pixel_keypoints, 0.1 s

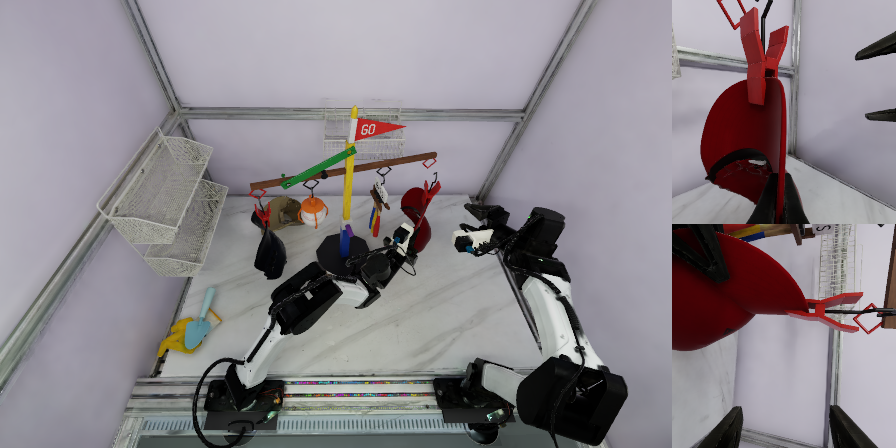R 354 -19 768, -48 -48 73, -6 -81 -58, 61. L 234 20 833, 64 -73 24, 75 50 -43, 4. Camera 885, 1 -64 -77

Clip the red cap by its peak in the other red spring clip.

R670516556625495538636459522 L555548521581505524577501520
